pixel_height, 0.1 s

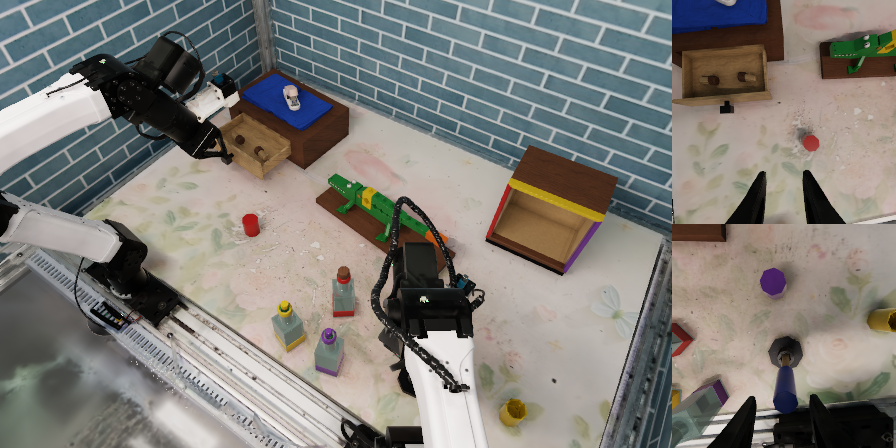R 128 683 289, 17 96 23, 76 2 -65, 43. L -229 604 662, 36 86 37, 71 0 -71, 30. Camera 817, 0 78 62, 100 0 0

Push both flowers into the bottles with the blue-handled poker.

R424353123501501497499 L216147213500500500501
